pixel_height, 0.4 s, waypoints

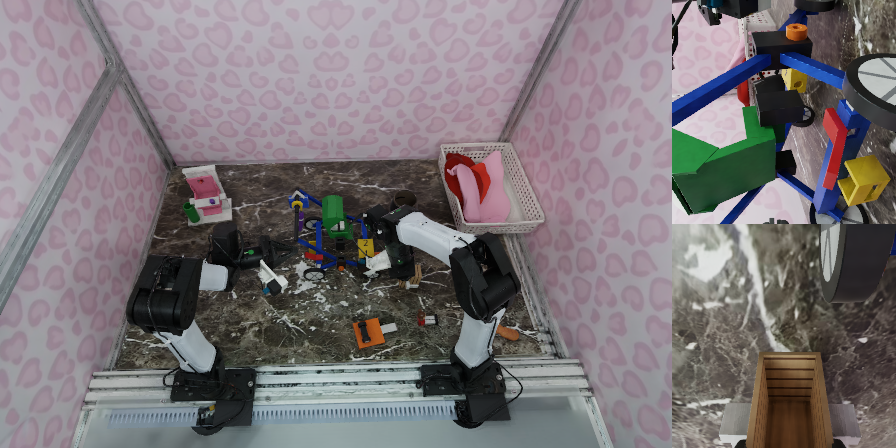R 187 921 454, 26 97 0, -1 0 100, 37. L -119 872 493, 93 21 31, -20 98 -7, 0. Camera 986, 0 83 55, 100 0 0

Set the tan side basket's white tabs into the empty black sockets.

R401259126500499519463 L293251115500500500500
